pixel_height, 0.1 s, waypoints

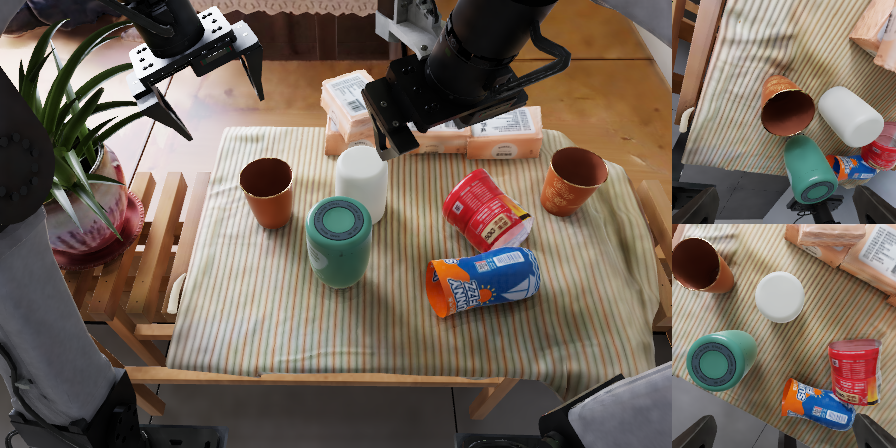R 83 330 354, -17 95 27, 88 2 47, 92. L -137 354 421, 26 97 -2, 87 -23 45, 90. Camera 562, -1 81 59, 100 2 0

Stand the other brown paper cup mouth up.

R424131232500501500501 L228109208499499500501
